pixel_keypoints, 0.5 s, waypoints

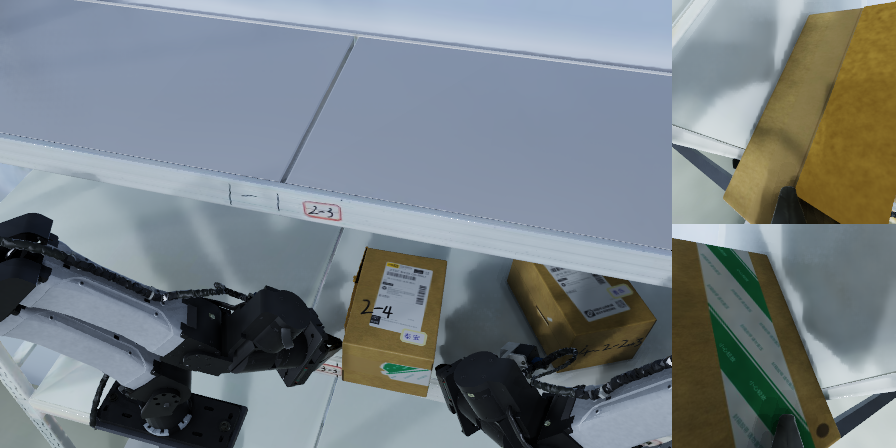R 159 217 881, -33 -17 93, 35 89 29, 0. L 0 182 903, 68 10 73, 50 -78 -37, 0. Camera 828, 0 -71 -71

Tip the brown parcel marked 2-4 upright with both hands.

R656709549614656546619671545 L446637552500623555495635554
